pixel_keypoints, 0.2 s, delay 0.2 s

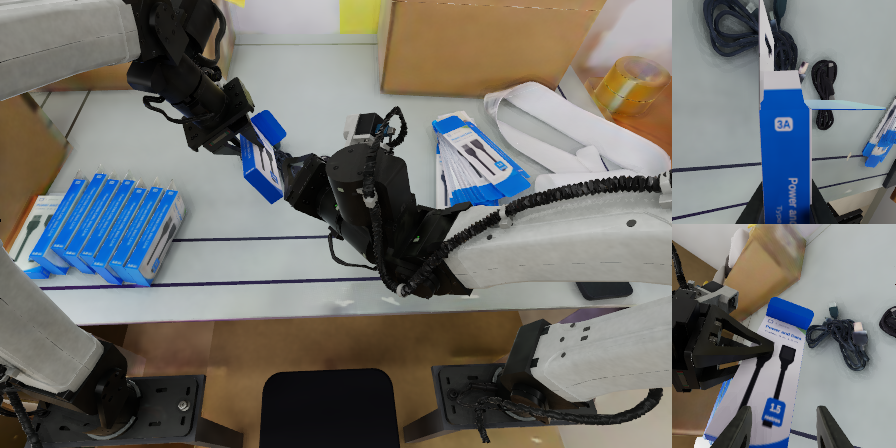R -49 -75 524, -54 -50 68, 64 27 72, 42. L -131 -121 575, 40 35 85, 84 -51 -18, 22. Camera 554, 2 -55 -83

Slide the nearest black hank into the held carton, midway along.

R538489598476447620515447595 L350298505417370498397379508
